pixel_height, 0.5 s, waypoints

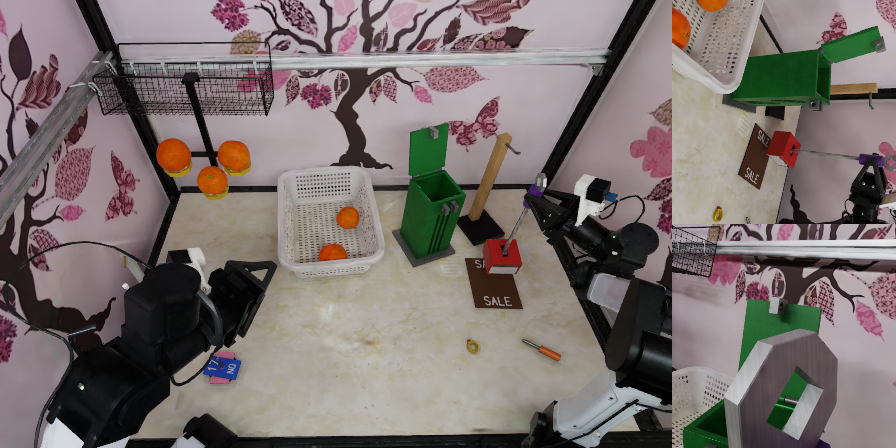R 398 561 556, -68 -18 71, 73 -9 68, 24. L -115 505 318, 47 41 78, 40 -89 23, 59. Camera 873, 0 76 65, 100 1 0

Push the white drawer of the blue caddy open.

R529207269491503506476 L262282368500500500501
